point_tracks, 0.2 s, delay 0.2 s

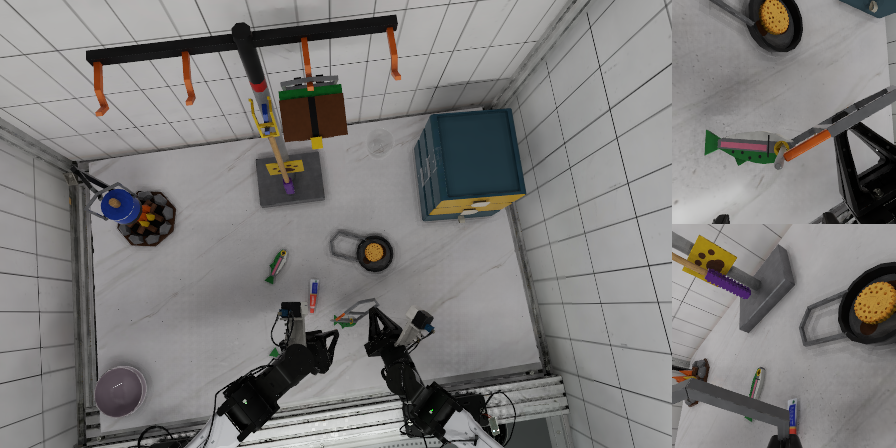R 87 200 1006, -37 -77 51, 64 18 75, 4. L -20 237 954, 55 -31 78, 78 -13 -61, 41. Camera 1164, 0 -19 -98
0: (398.3, 362.7, 0.944)
1: (371.5, 312.7, 0.997)
2: (377.6, 313.1, 1.015)
10: (291.5, 366.6, 0.861)
11: (338.0, 335.6, 0.935)
12: (315.9, 335.0, 0.972)

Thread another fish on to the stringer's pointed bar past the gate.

0: (398.3, 362.7, 0.944)
1: (372.0, 312.8, 0.998)
2: (377.1, 313.1, 1.013)
10: (270.5, 336.0, 0.906)
11: (309.6, 310.9, 1.000)
12: (285.1, 306.0, 1.022)
